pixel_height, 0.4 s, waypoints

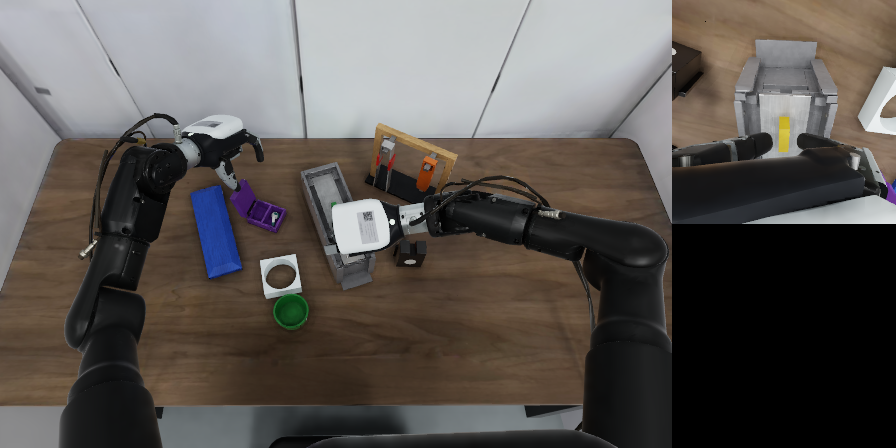R 27 747 365, -9 97 23, -93 -1 -36, 21, tips -45 139 167, -42 174 165, -39 123 101, -55 122 97, -76 121 92. L -169 708 497, 35 92 -17, 49 -2 87, 65, tips 32 113 180, 30 196 176, 27 120 107, 46 120 106, 66 124 106. Camera 828, 0 88 47, 100 0 0

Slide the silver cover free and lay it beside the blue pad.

R367229112523517498513t499498501i500502501 L277174117518522522485t499506499i499494500m500500500
